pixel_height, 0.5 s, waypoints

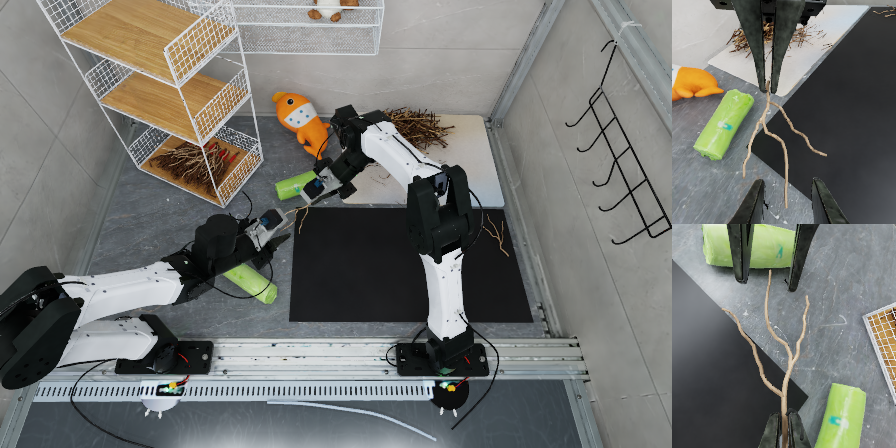R -32 751 510, -62 75 -23, -65 -31 70, 4. L -105 758 428, 66 40 63, 59 24 -77, 31. Camera 891, 2 86 51, 100 -3 0

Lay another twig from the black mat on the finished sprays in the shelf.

R314200139500500500496 L282231128499500500501
